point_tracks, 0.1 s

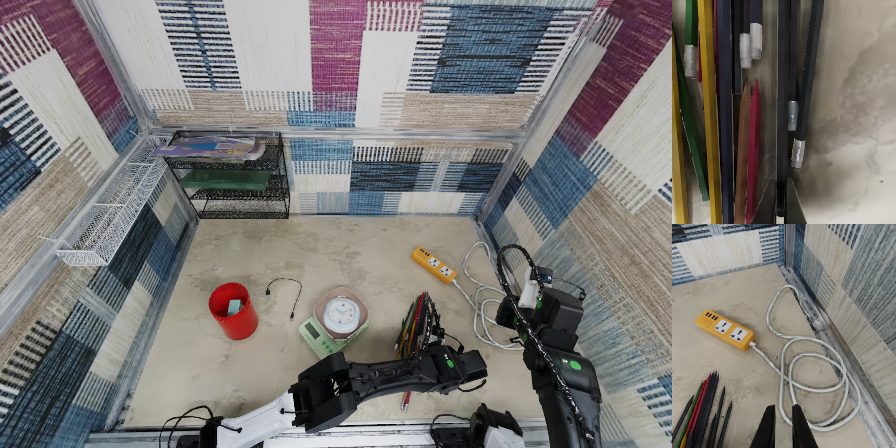R 427 183 705, 26 -21 94, 95 25 -20, 12. L 237 401 796, 8 40 91, 94 28 -20, 5. Camera 872, 2 -67 -74
0: (531.8, 327.3, 0.592)
1: (506.1, 298.0, 0.708)
2: (520.5, 302.1, 0.702)
10: (433.0, 374.5, 0.686)
11: (427.5, 373.1, 0.794)
12: (418.4, 369.7, 0.799)

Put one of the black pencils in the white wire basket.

0: (531.9, 327.3, 0.592)
1: (506.2, 298.0, 0.708)
2: (520.4, 302.1, 0.702)
10: (436.1, 374.7, 0.637)
11: (427.5, 377.8, 0.740)
12: (419.6, 374.8, 0.743)
